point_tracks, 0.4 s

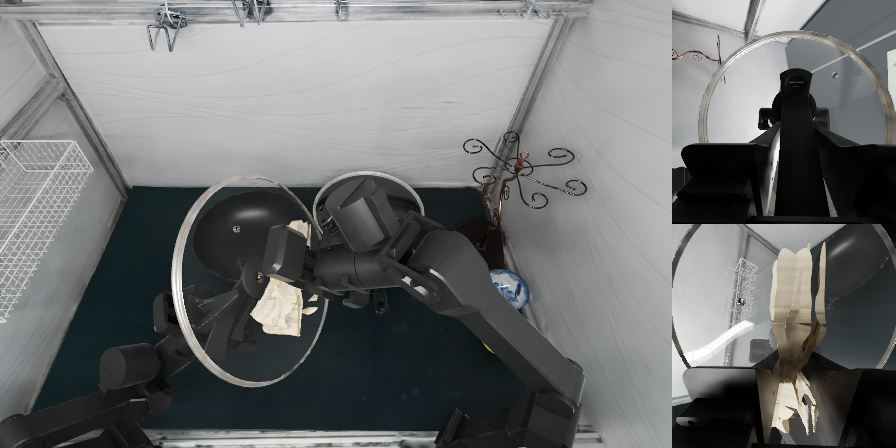R -73 75 557, -78 16 61, 62 37 69, 18. L -144 117 595, 76 -60 -24, -55 -40 -74, 26. Camera 890, 0 -65 -76
0: (352.0, 267.8, 0.485)
1: (275.5, 271.9, 0.544)
2: (294.3, 279.2, 0.571)
10: (190.2, 340.9, 0.624)
11: (231.5, 295.9, 0.578)
12: (253.2, 303.7, 0.612)

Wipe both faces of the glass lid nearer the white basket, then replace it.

0: (343.9, 266.6, 0.482)
1: (272.2, 272.2, 0.547)
2: (282.2, 276.2, 0.561)
10: (190.0, 341.0, 0.623)
11: (237.6, 298.3, 0.586)
12: (247.0, 301.6, 0.601)
